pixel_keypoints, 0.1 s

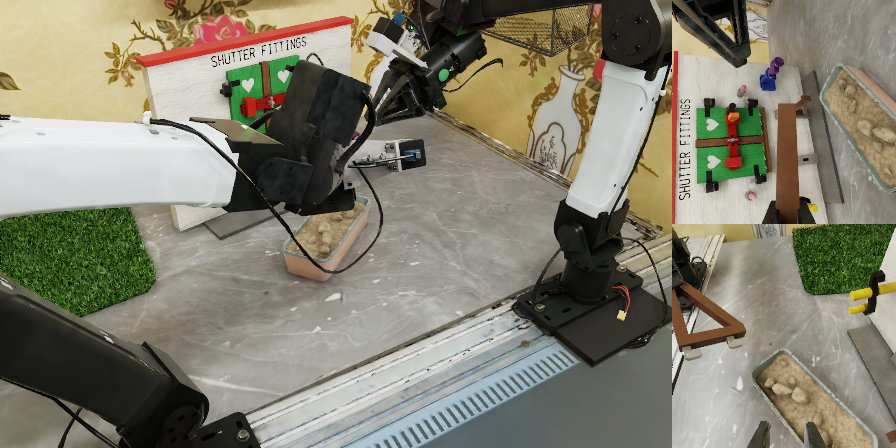R 61 -163 802, -77 63 -9, -44 -44 78, 19. L -8 -78 673, 12 -19 97, 15 97 17, 11. Camera 545, 0 -83 -56

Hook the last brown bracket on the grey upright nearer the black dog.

R606273533547339548539329544 L485427517494417513489395514
